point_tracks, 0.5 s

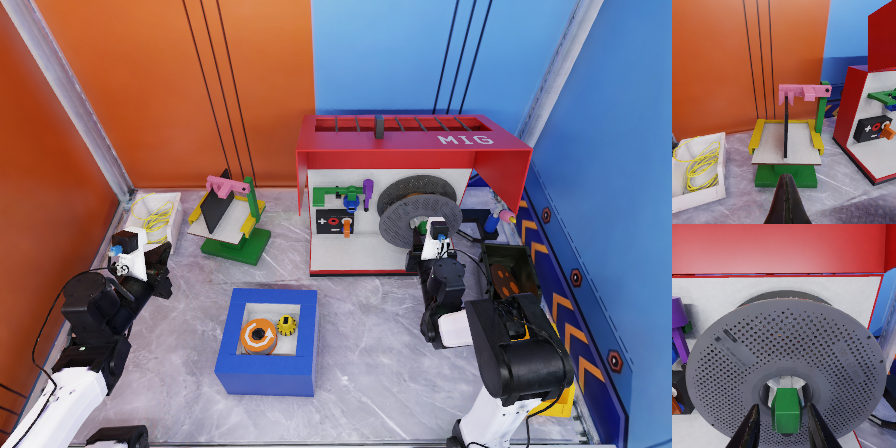R 202 18 896, -1 -76 65, 100 -1 1, 35. L -332 47 768, 25 -68 69, 97 20 -16, 0. Camera 873, 0 -65 -76
0: (433.5, 276.6, 0.818)
1: (412.4, 232.0, 0.896)
2: (436.3, 231.8, 0.896)
10: (128.7, 297.8, 0.686)
11: (171.1, 249.3, 0.767)
12: (161.9, 247.1, 0.770)

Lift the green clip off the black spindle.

0: (433.2, 274.3, 0.823)
1: (412.2, 230.4, 0.901)
2: (435.6, 230.0, 0.901)
10: (128.8, 297.9, 0.686)
11: (171.1, 249.3, 0.767)
12: (161.9, 247.1, 0.770)
